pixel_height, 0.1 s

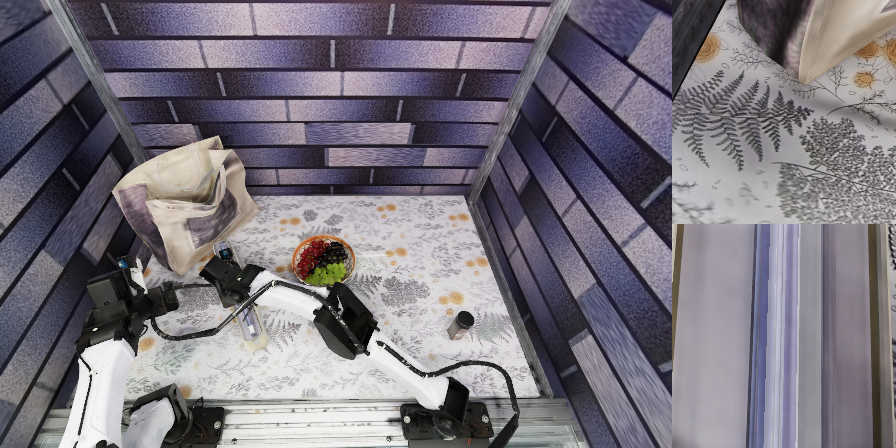R -273 835 466, -30 82 48, 88 4 47, 61. L -446 720 383, -24 68 70, 94 0 33, 94. Camera 870, 1 76 65, 100 -1 0

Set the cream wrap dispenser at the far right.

R238288039499501501492 L151295150
